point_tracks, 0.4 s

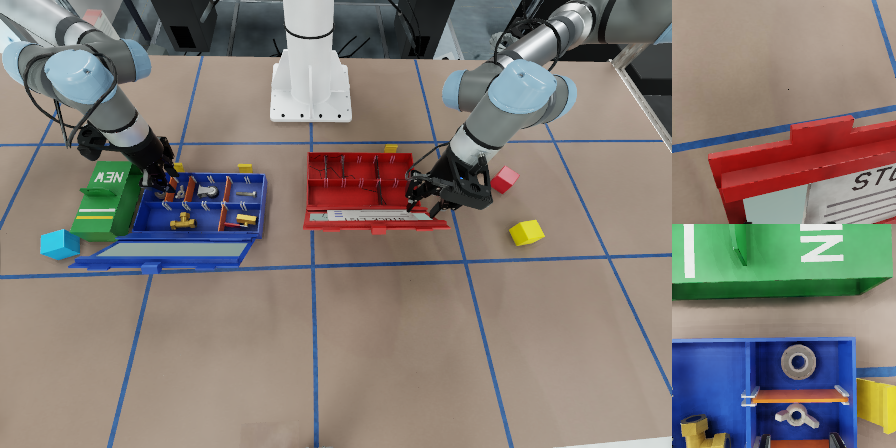R -420 -109 722, -5 41 91, -1 -91 41, 45. L 197 -33 650, -25 54 80, -96 -24 -13, 55. Camera 704, 5 -42 -91
0: (144.9, 151.0, 0.613)
1: (168.3, 192.3, 0.709)
2: (174.1, 170.8, 0.735)
10: (451.6, 173.8, 0.554)
11: (406.4, 205.5, 0.645)
12: (436.6, 213.7, 0.655)

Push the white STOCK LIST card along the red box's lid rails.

0: (144.9, 151.0, 0.613)
1: (168.4, 192.3, 0.709)
2: (174.1, 170.8, 0.735)
10: (434.8, 173.9, 0.552)
11: (391.9, 205.7, 0.644)
12: (422.5, 213.9, 0.653)
